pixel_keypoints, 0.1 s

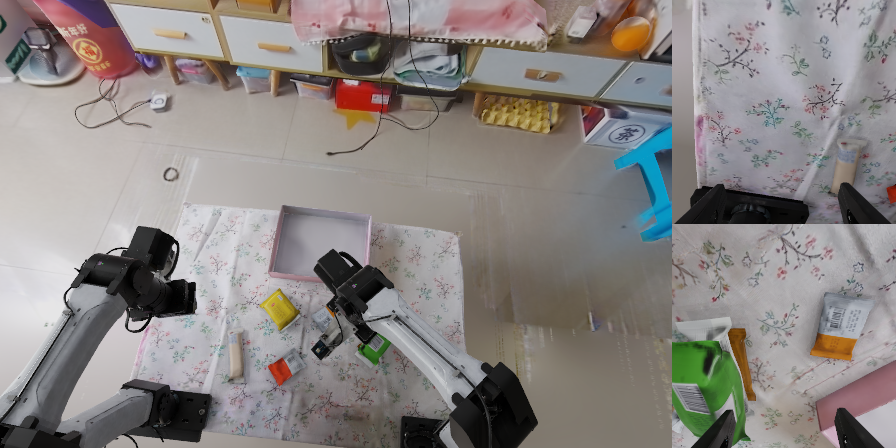R 41 208 809, -1 42 91, -71 -65 29, 68. L -343 179 787, -2 42 91, 99 -11 7, 75. Camera 920, 2 -41 -91

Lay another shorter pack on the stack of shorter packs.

R504614535516656529490608532 L317604500364620500316628500
